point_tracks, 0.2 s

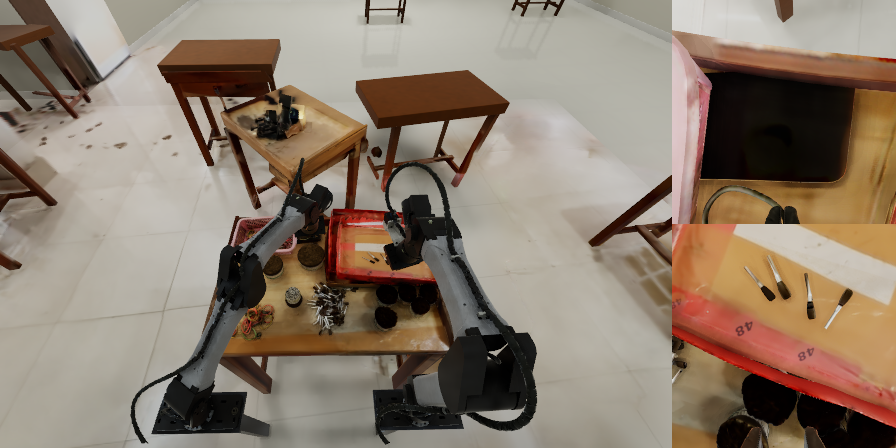R 164 100 742, -12 35 93, 95 -24 21, 22. L -94 31 958, -9 28 96, 99 -10 12, 4. Camera 816, 0 -65 -76
0: (412.3, 248.6, 0.630)
1: (388.7, 262.2, 0.737)
2: (402.5, 258.1, 0.746)
10: (309.3, 223.2, 0.843)
11: (312.9, 232.3, 0.959)
12: (306.3, 233.0, 0.956)

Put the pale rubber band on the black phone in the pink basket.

10: (309.3, 215.9, 0.820)
11: (314.2, 222.9, 0.939)
12: (308.5, 223.7, 0.937)
